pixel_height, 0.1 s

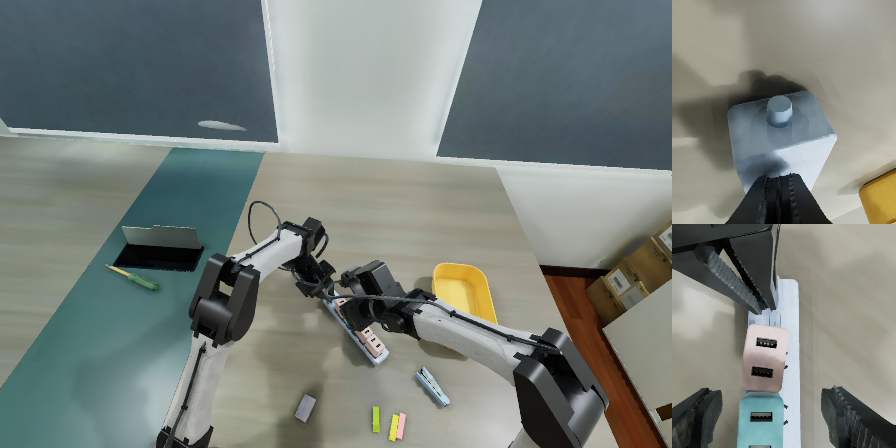R 65 736 414, -37 79 48, 79 0 61, 48. L 9 795 473, 50 84 -20, 74 -30 60, 0. Camera 838, 2 73 69, 100 -3 0

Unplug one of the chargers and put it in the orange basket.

R349303104502499502499 L325303016498500509500
